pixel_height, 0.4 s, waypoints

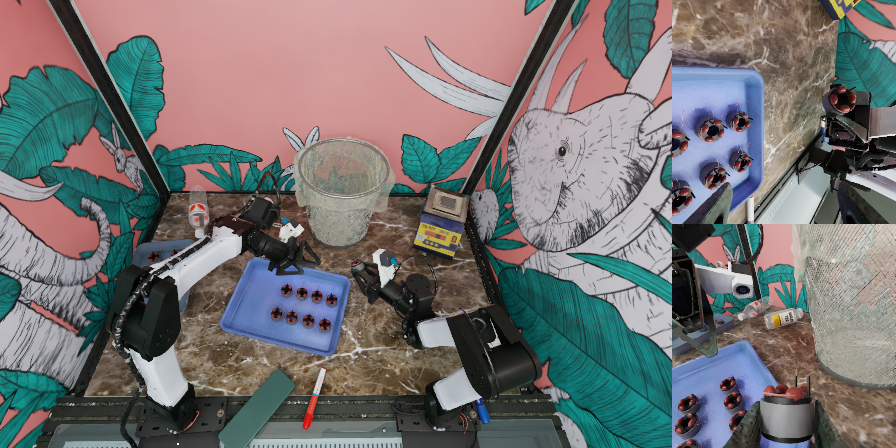R 92 750 455, -73 10 68, 68 18 71, 34. L -48 729 447, 78 62 -5, 62 -78 -8, 70. Camera 900, 3 77 63, 100 -4 0

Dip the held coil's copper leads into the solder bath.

R332277143515469483488 L308266171500500500499
